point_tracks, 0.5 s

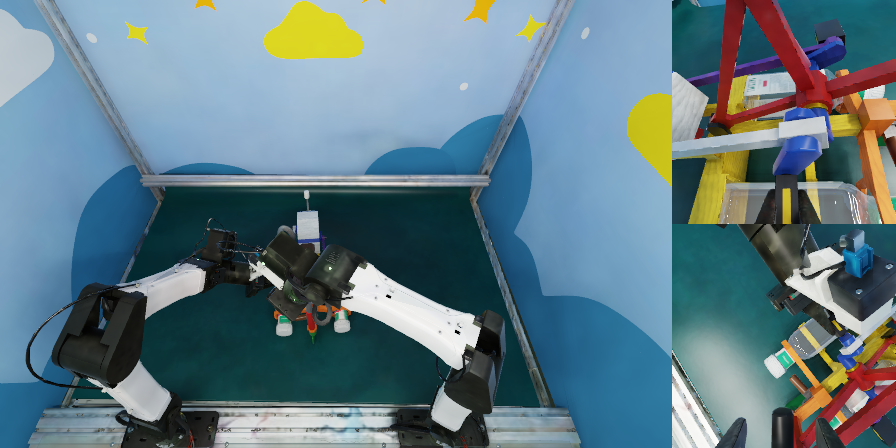R -110 153 692, -41 32 85, 56 -65 51, 42. L -143 146 861, 86 20 47, 8 85 -52, 11. Camera 871, 0 -63 -78
0: (303.1, 286.7, 0.590)
1: (275.4, 306.4, 0.676)
2: (293.9, 284.5, 0.708)
10: (237.3, 272.9, 0.805)
11: (282.4, 284.3, 0.853)
12: (282.5, 273.3, 0.869)

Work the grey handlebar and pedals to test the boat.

0: (303.0, 286.5, 0.589)
1: (281.4, 298.9, 0.686)
2: (288.0, 291.2, 0.697)
10: (237.2, 272.9, 0.805)
11: (282.4, 282.4, 0.856)
12: (282.4, 275.2, 0.866)
